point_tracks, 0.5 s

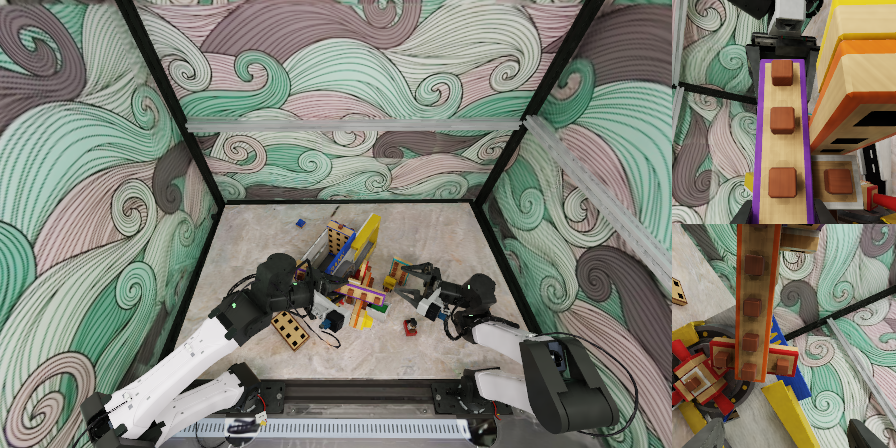R 181 154 736, -96 -24 15, 15 -89 -43, 70. L 15 154 645, 86 -1 51, -18 93 32, 31. Camera 876, -1 -65 -76
0: (447.0, 292.3, 0.718)
1: (398.1, 293.2, 0.755)
2: (406.6, 266.9, 0.717)
10: (295.4, 295.1, 0.584)
11: (340.3, 297.0, 0.653)
12: (344.4, 278.9, 0.636)

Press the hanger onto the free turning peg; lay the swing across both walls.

0: (454.9, 293.8, 0.758)
1: (408.0, 293.7, 0.793)
2: (417.1, 264.6, 0.792)
10: (295.4, 295.1, 0.584)
11: (341.5, 291.6, 0.648)
12: (343.1, 284.5, 0.642)
